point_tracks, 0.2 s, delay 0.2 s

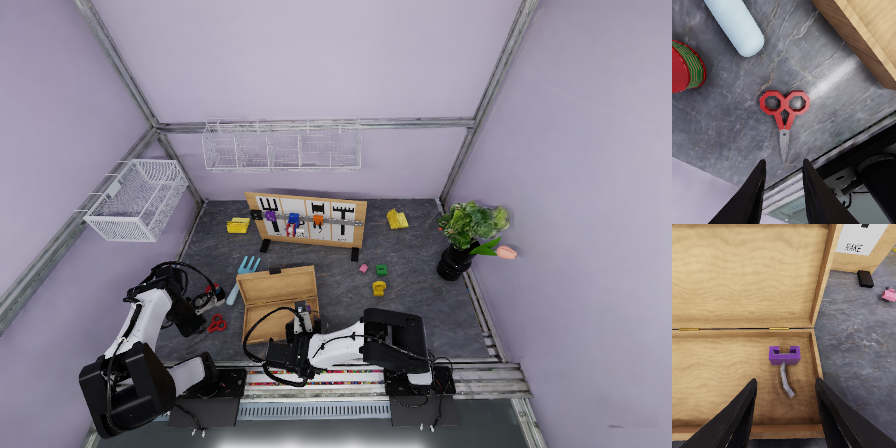R -100 308 831, -10 -26 96, 99 -11 8, 58. L -428 317 804, 0 64 77, 71 54 -45, 36. Camera 886, -1 -63 -77
0: (304.2, 346.1, 0.716)
1: (292.8, 321.2, 0.828)
2: (316.9, 317.9, 0.834)
10: (180.8, 311.2, 0.711)
11: (203.1, 332.2, 0.791)
12: (194.7, 319.4, 0.817)

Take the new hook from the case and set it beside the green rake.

0: (303.7, 344.1, 0.722)
1: (292.6, 319.4, 0.834)
2: (316.2, 316.4, 0.840)
10: (180.8, 311.2, 0.711)
11: (203.1, 332.3, 0.791)
12: (194.6, 319.3, 0.816)
